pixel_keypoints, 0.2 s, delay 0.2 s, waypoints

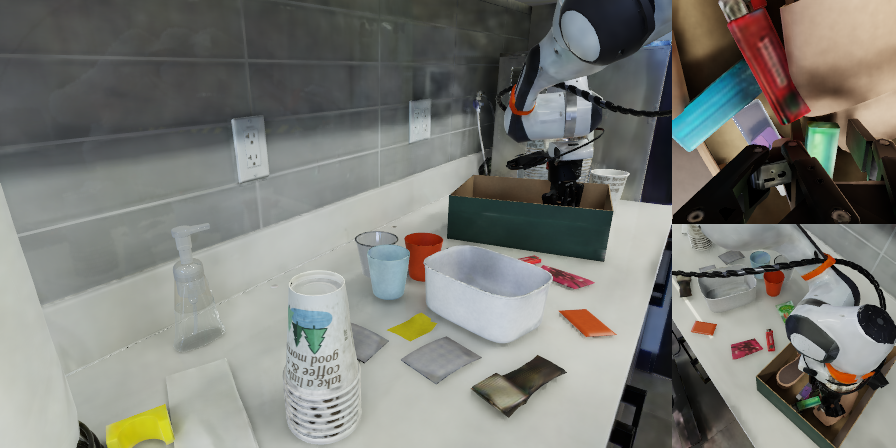R 556 0 1011, 12 95 27, 83 -24 50, 34. Camera 373, -4 -95 -32

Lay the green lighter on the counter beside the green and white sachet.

R726429500719504502729497499
